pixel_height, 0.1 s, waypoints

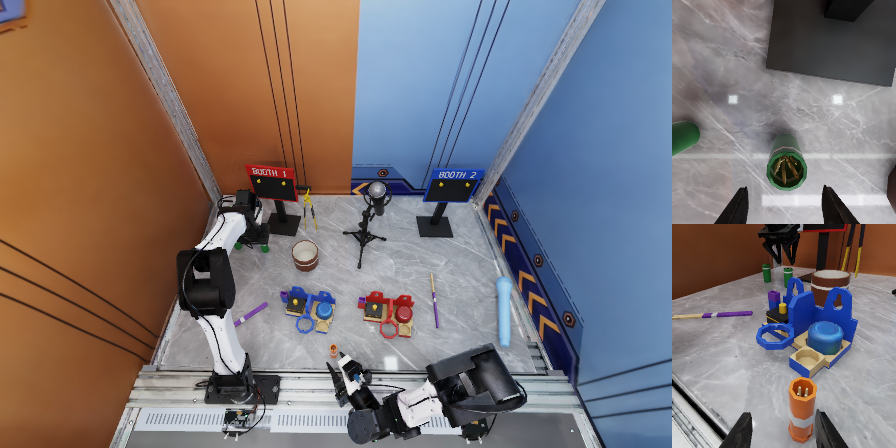R -3 823 180, -57 19 80, 82 4 57, 41. L -277 805 578, 1 94 34, 100 0 -1, 47. Camera 892, 0 78 63, 100 1 0

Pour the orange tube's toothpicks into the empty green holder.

R339359059504501496499 L260239089501501500501
